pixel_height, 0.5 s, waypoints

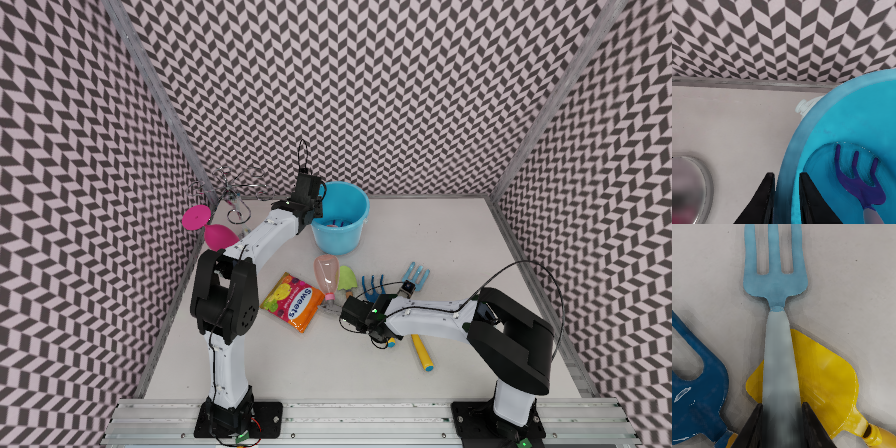R 167 771 294, 39 76 52, 80 0 -60, 28. L -105 624 592, -9 64 77, 100 3 9, 19. Camera 798, -1 77 63, 100 1 0

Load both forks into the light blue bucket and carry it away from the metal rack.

R383270194506490550472 L306204174500500500481
